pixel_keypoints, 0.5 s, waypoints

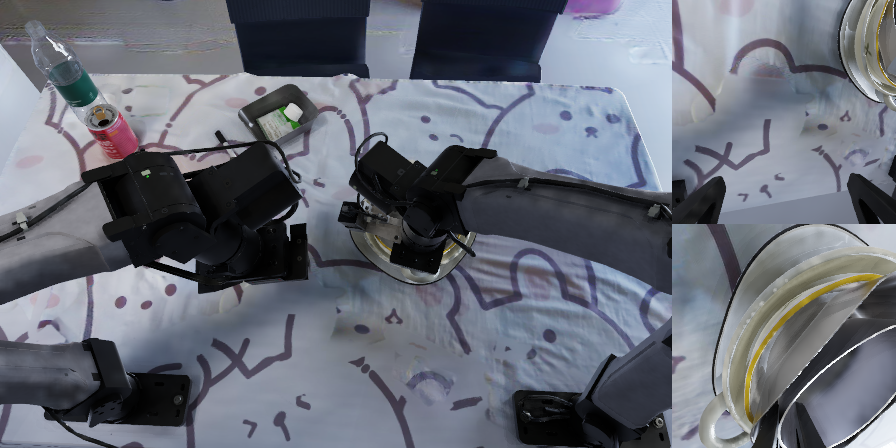R 123 28 714, 10 21 97, 27 -95 17, 12. L -84 58 614, 26 31 92, 96 -15 -22, 91. Camera 737, -2 -46 -89

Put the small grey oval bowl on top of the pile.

R599480401587529417592491419 L393529500478559499395575501
